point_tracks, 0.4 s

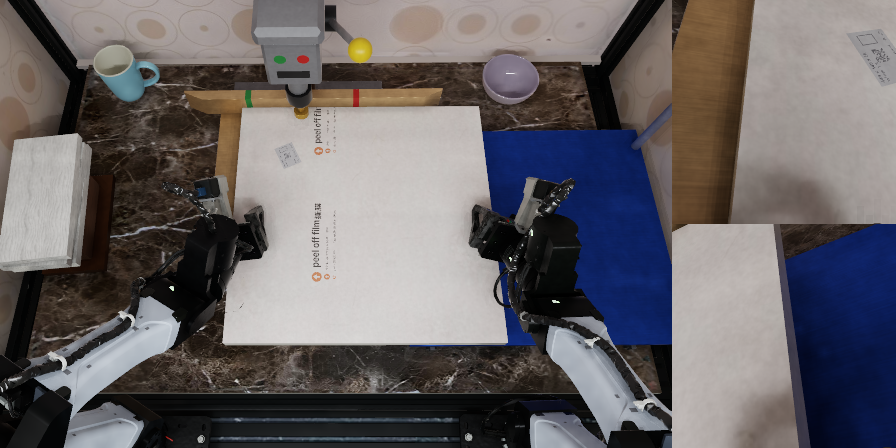R 268 -13 882, -14 -57 81, 93 21 30, 71. L -158 -16 891, 15 -57 81, 96 -12 -26, 61. Camera 942, -1 -39 -92
0: (526.0, 260.6, 0.785)
1: (472.2, 210.4, 0.868)
2: (517.4, 222.0, 0.896)
10: (219.7, 258.5, 0.794)
11: (264.8, 211.8, 0.880)
12: (221.5, 217.9, 0.902)

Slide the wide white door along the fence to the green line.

0: (517.3, 261.6, 0.788)
1: (464.9, 211.6, 0.872)
2: (509.8, 223.6, 0.900)
10: (232.4, 258.8, 0.799)
11: (276.2, 212.1, 0.885)
12: (233.5, 218.3, 0.907)
